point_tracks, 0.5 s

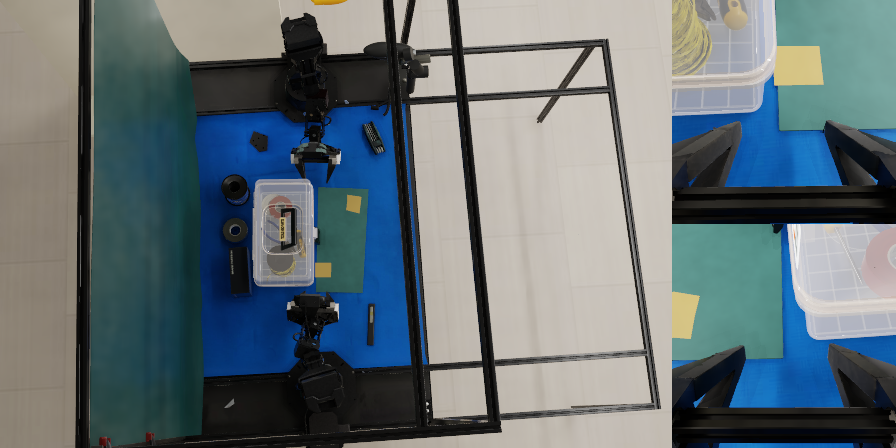R -62 -138 2603, 0 92 40, -100 -2 6, 61. L -61 213 2528, 8 -63 78, 100 3 -8, 61. Camera 2556, 0 -22 -98
0: (315.6, 143.1, 2.555)
1: (329.2, 180.1, 2.601)
2: (303.2, 179.6, 2.606)
10: (311.8, 322.8, 2.435)
11: (329.0, 294.8, 2.525)
12: (302.4, 293.9, 2.531)

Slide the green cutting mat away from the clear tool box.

0: (323.4, 150.2, 2.570)
1: (337.1, 185.5, 2.626)
2: (311.5, 184.7, 2.633)
10: (317.5, 318.3, 2.458)
11: (335.1, 293.1, 2.552)
12: (308.7, 292.4, 2.560)
